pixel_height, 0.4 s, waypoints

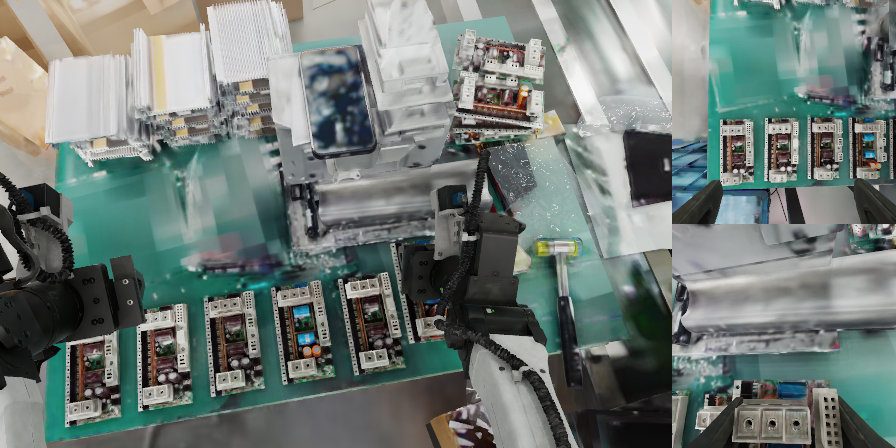R 126 716 277, -21 73 65, 98 17 14, 62. L -260 562 172, -2 88 47, 98 -7 18, 92. Camera 802, 0 91 41, 100 0 0

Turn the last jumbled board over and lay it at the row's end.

R435262066500495481485 L082294250498501509501
